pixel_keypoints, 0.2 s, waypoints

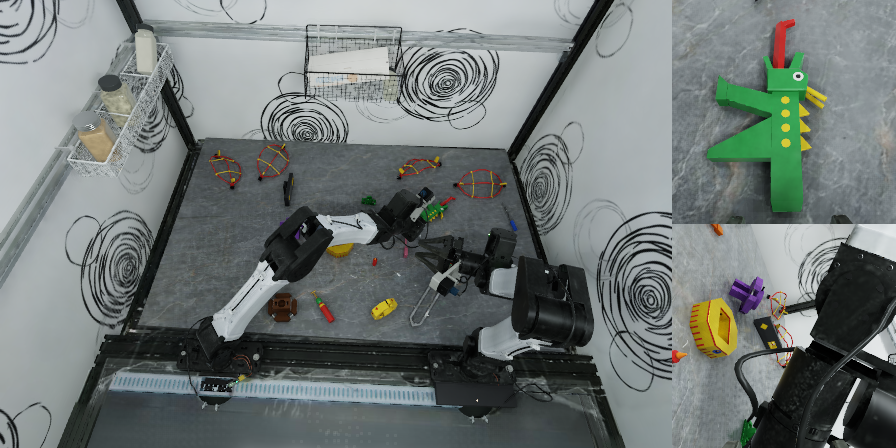R 217 66 904, -93 -25 27, 2 -76 -65, 42. L 243 -14 1063, 61 -10 78, 64 64 -42, 40. Camera 930, 1 -55 -84

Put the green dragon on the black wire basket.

R634558500583549497587526503 L566497519588505524576489520
